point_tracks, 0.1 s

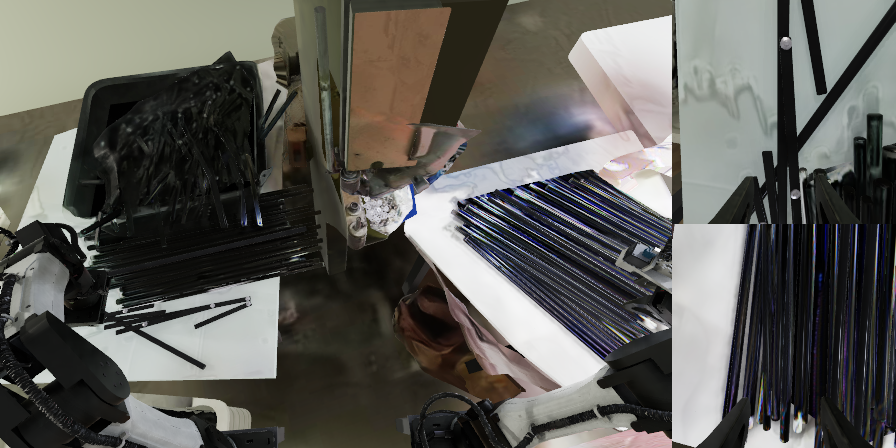R 549 129 675, -20 18 96, 62 -74 27, 50. L -484 177 745, -25 53 81, -14 -85 51, 44. Camera 798, 0 -46 -89
0: (715.3, 294.9, 0.560)
1: (629.2, 309.9, 0.666)
2: (644.6, 279.7, 0.685)
10: (76.8, 288.8, 0.648)
11: (98.4, 296.8, 0.762)
12: (92.4, 327.9, 0.729)

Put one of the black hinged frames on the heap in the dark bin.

0: (715.3, 294.9, 0.560)
1: (629.2, 309.8, 0.666)
2: (644.6, 279.8, 0.685)
10: (72.7, 288.1, 0.650)
11: (91.2, 295.5, 0.762)
12: (84.8, 326.9, 0.729)
